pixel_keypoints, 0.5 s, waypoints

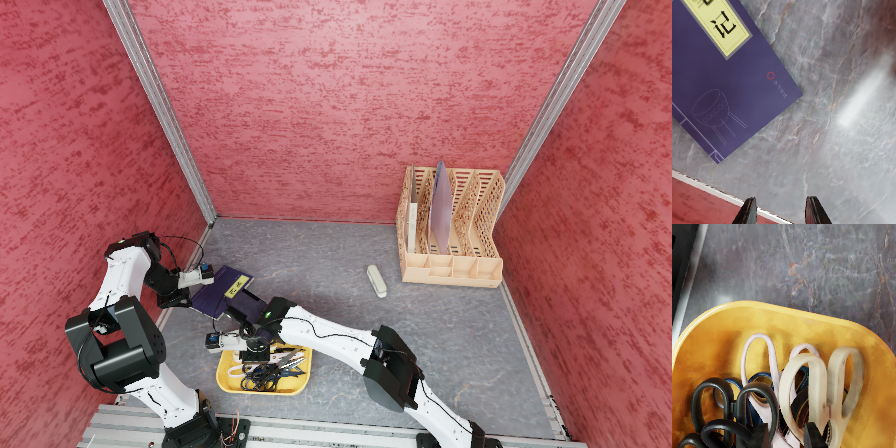R -233 338 735, -48 64 60, -17 -74 65, 19. L -427 219 806, 16 64 75, 45 63 -63, 29. Camera 862, 0 -69 -72

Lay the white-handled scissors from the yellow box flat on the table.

R424667513410709508411682515 L326583500353626496351602503
